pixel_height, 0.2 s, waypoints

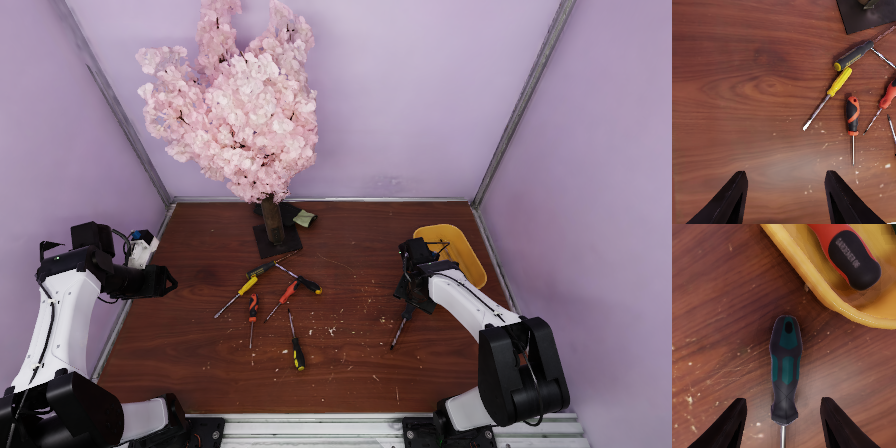R 212 790 432, 12 94 31, 87 5 -49, 52. L -417 669 398, 16 89 42, 98 -18 -1, 55. Camera 860, 0 75 66, 100 0 0

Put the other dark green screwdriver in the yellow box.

R414298062499501500501 L161286191500500500501
